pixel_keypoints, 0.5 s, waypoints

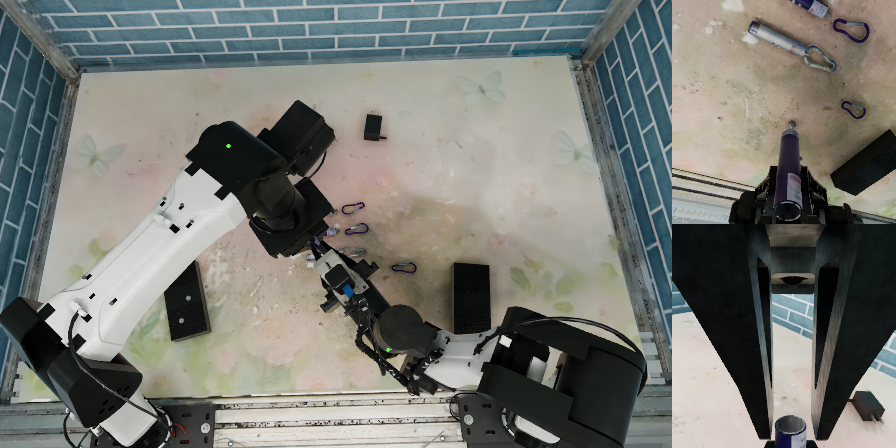R -26 35 694, -62 -75 24, 77 -64 0, 12. L -36 21 666, 28 38 88, 78 -62 1, 15. Camera 828, -2 -34 -94

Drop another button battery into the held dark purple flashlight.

R532626500478540500488528500 L370499473420533484397557481
